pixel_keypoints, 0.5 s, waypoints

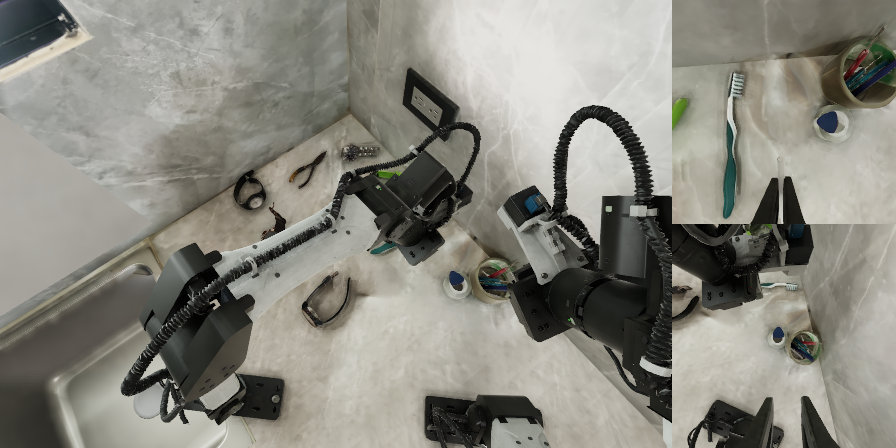R 235 64 434, -1 -7 100, 90 -43 -3, 20. L 165 33 641, 51 27 81, 45 72 -52, 4. Camera 717, -6 -39 -92

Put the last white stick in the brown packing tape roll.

R767680369660578384698566390 L633520421684552363682536358
